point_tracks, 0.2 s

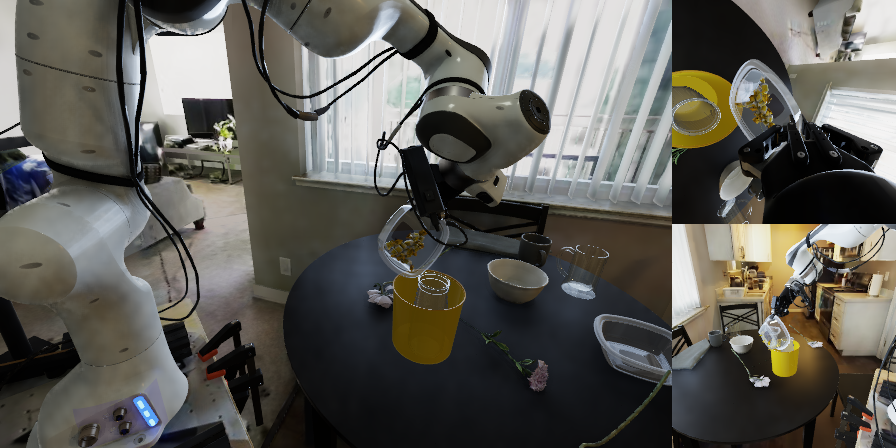R 182 -45 755, -28 32 91, -25 -93 25, 14. Camera 608, 0 -91 -40
0: (443.7, 182.3, 0.647)
1: (416.4, 211.6, 0.751)
2: (411.8, 198.1, 0.760)

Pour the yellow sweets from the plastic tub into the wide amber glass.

0: (456.1, 190.6, 0.624)
1: (421.4, 209.7, 0.734)
2: (419.3, 201.2, 0.736)
